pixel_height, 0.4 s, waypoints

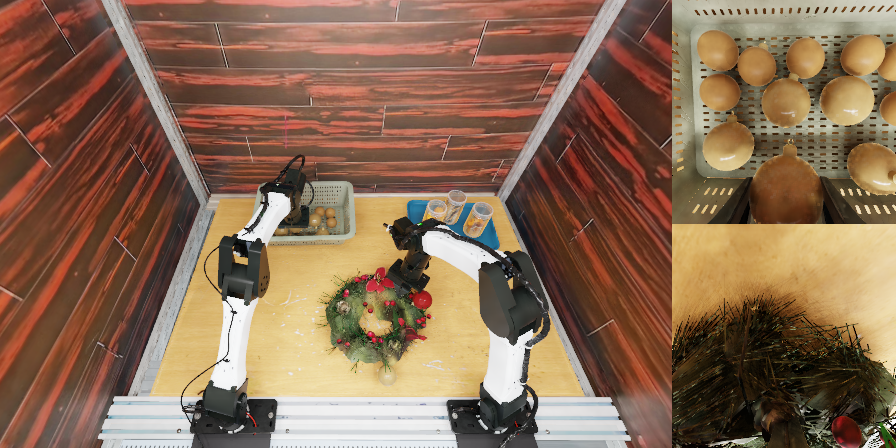R 176 825 422, -18 97 -18, 79 3 -62, 0. L -143 808 671, -2 93 36, 100 2 2, 47. Camera 892, -1 77 64, 100 1 0

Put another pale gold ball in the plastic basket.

R401298039499499494501 L297225062502499499494
